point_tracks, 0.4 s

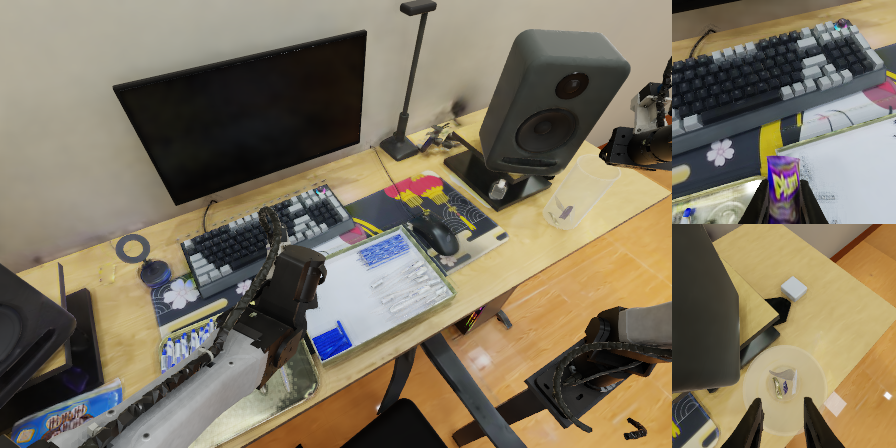R 554 -138 674, 17 -7 98, 97 18 -16, 31. L -94 96 628, -15 -21 97, 98 -13 12, 23. Camera 644, 0 -64 -77
0: (659.6, 145.5, 0.556)
1: (599.4, 153.2, 0.678)
2: (627.6, 156.9, 0.670)
10: (285.5, 303.6, 0.512)
11: (296.9, 273.8, 0.630)
12: (273.8, 277.2, 0.625)

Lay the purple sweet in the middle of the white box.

0: (659.6, 145.6, 0.556)
1: (599.2, 153.2, 0.678)
2: (627.7, 157.0, 0.670)
10: (326.7, 305.9, 0.536)
11: (335.1, 282.1, 0.656)
12: (314.7, 283.2, 0.654)
